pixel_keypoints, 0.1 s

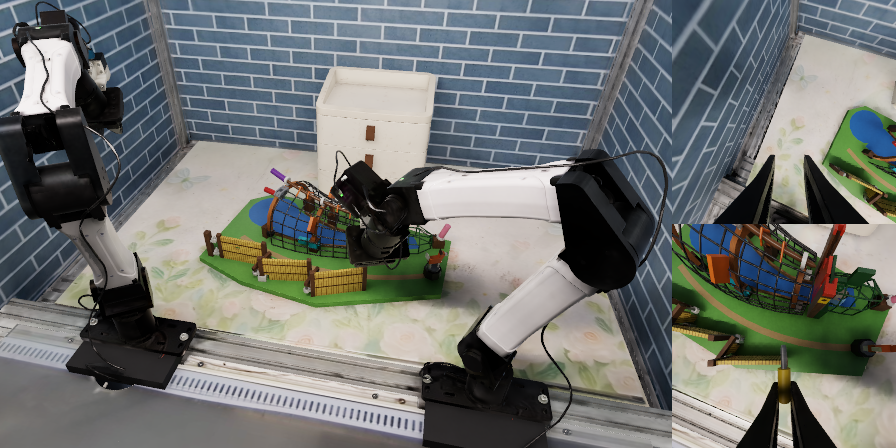R 61 62 865, -11 37 92, 98 -9 15, 12. L -444 -187 911, -8 30 95, 99 -9 11, 31. Camera 704, 0 -79 -62

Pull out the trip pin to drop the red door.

R548554480526587480537583480 L248307500
